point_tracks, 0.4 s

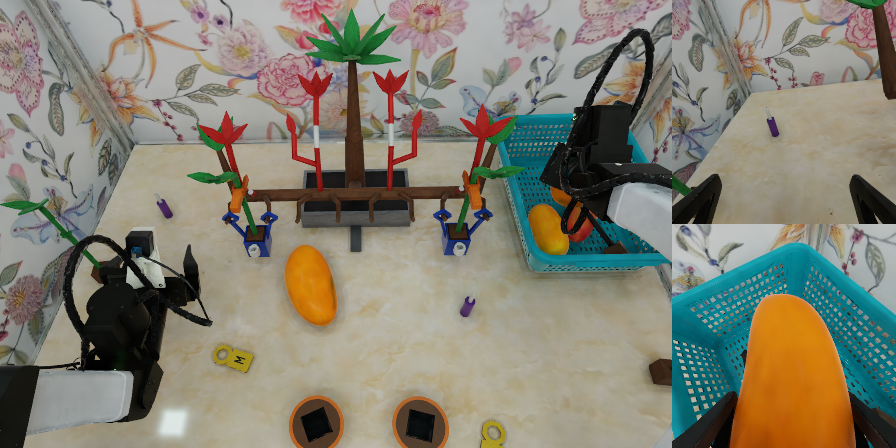R 421 -87 729, 44 -17 88, 84 44 -33, 70. L -296 48 711, -14 -68 71, 98 -1 19, 93. Camera 710, -5 -59 -80
0: (587.5, 178.5, 0.623)
1: (555.4, 162.7, 0.744)
2: (609.3, 183.7, 0.714)
10: (146.2, 312.8, 0.626)
11: (194.1, 252.3, 0.722)
12: (122.3, 253.6, 0.700)

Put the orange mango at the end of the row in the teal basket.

0: (588.3, 149.0, 0.712)
1: (573.4, 132.1, 0.822)
2: (619.0, 150.5, 0.787)
10: (146.3, 312.8, 0.626)
11: (194.1, 252.3, 0.722)
12: (122.3, 253.6, 0.700)
